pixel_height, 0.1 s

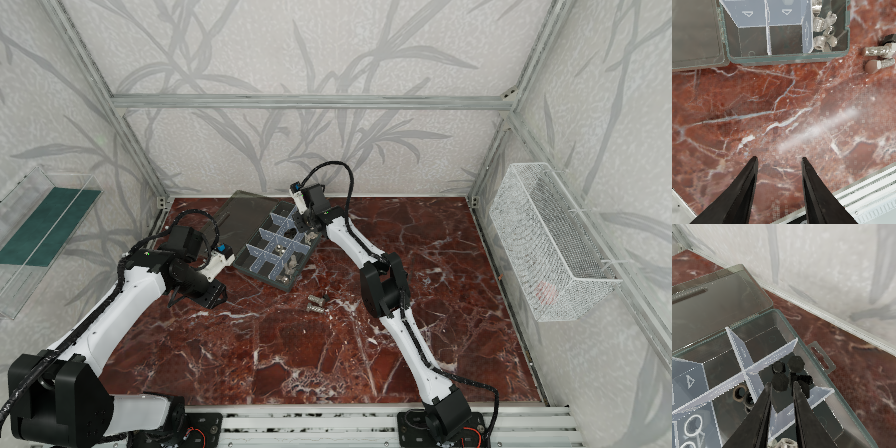R -118 823 717, -43 65 62, 82 0 57, 20. L -303 756 393, 18 95 25, 88 -4 -48, 41. Camera 888, 0 77 64, 100 0 0

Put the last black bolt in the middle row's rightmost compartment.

R303209107503496500503 L233290130500497501505
